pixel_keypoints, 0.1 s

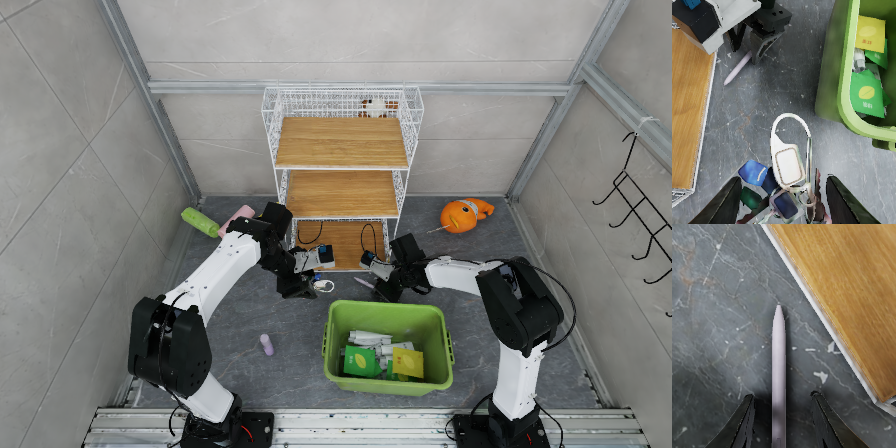R 124 185 982, -45 35 82, 51 -65 56, 41. L -60 146 811, 55 54 64, 9 72 -68, 59. Camera 883, 0 -65 -76

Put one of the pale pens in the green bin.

R566584503537607505545587500 L451556454483602481482581447
